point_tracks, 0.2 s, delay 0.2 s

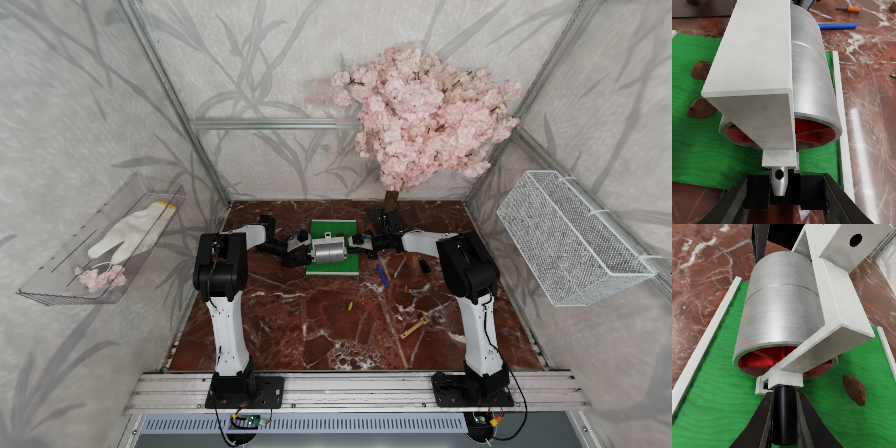R 57 98 883, -86 26 43, -10 -93 36, 15. L -109 123 883, 81 33 48, 11 73 -67, 54. Camera 797, 0 -64 -77
0: (381.1, 242.7, 0.831)
1: (351.6, 254.3, 0.876)
2: (350.5, 245.3, 0.889)
10: (277.6, 247.8, 0.825)
11: (307.4, 264.8, 0.858)
12: (307.0, 248.7, 0.907)

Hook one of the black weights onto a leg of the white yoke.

0: (381.5, 242.4, 0.832)
1: (351.8, 251.5, 0.882)
2: (351.3, 246.4, 0.889)
10: (282.1, 242.4, 0.827)
11: (308.6, 259.2, 0.876)
12: (308.4, 252.5, 0.901)
